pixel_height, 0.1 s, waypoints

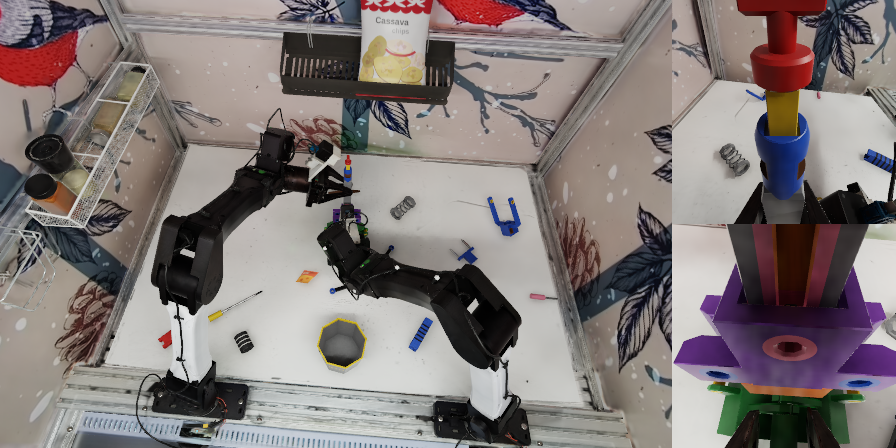R 38 854 485, -4 61 79, 100 -1 5, 29. L 34 704 533, 97 23 -4, -2 -10 -99, 18. Camera 935, 1 85 53, 100 -1 0

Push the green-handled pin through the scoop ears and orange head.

R345240080498498500501 L345185232510493504482
